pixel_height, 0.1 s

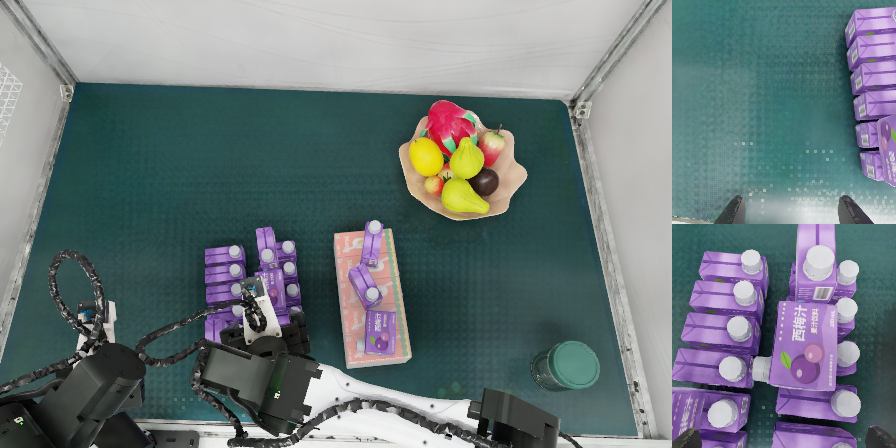R -104 778 163, -18 74 65, 97 2 25, 81. L -299 725 101, -8 82 57, 100 4 8, 48. Camera 907, 1 92 39, 100 -2 0

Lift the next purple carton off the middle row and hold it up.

R265318121502506496501 L125355189500503496501
